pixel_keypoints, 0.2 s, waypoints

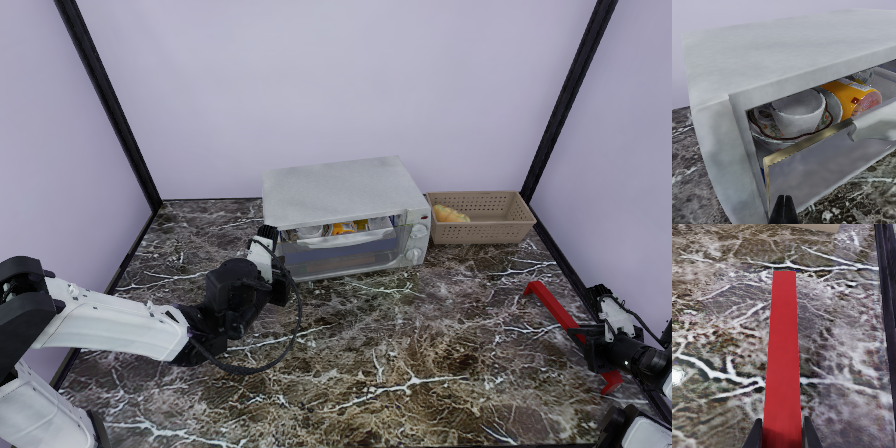R 478 214 705, -15 -8 99, 98 -16 14, 21. L -112 76 726, 30 -45 84, 95 21 -22, 0. Camera 684, -2 -75 -66

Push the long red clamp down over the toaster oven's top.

R800702500736662502744659498 L417583508452530498444526500
